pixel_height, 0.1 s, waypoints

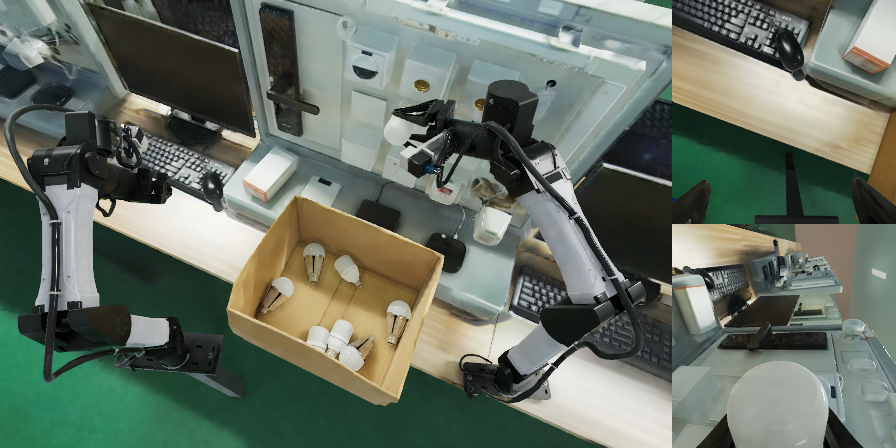R 126 509 516, -86 21 46, -13 -97 21, 47. L -398 669 478, 3 89 46, 100 0 -7, 92. Camera 982, 1 86 51, 100 -1 0

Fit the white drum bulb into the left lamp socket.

R403110476514492498475 L146190313
